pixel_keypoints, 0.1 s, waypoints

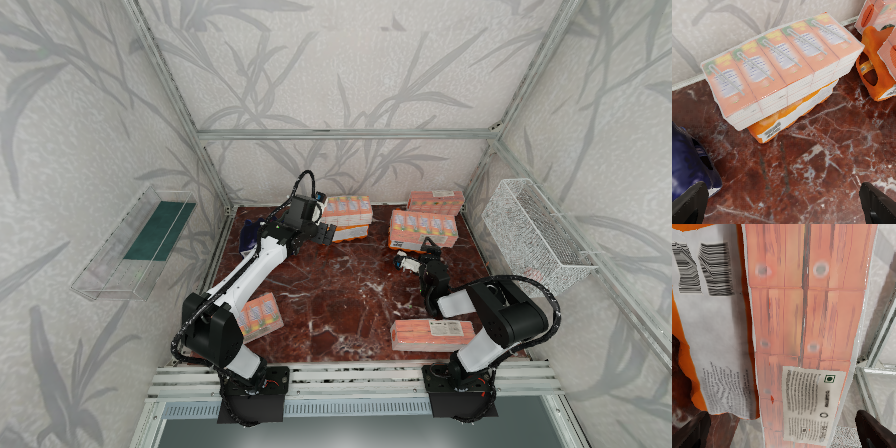R 326 92 917, 17 -66 74, 1 -75 -67, 92. L -53 6 831, 32 -11 94, 91 33 -27, 93. Camera 901, -1 -64 -77

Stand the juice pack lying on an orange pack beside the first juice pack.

R590563520583540513590512523 L469510502500511501470495501
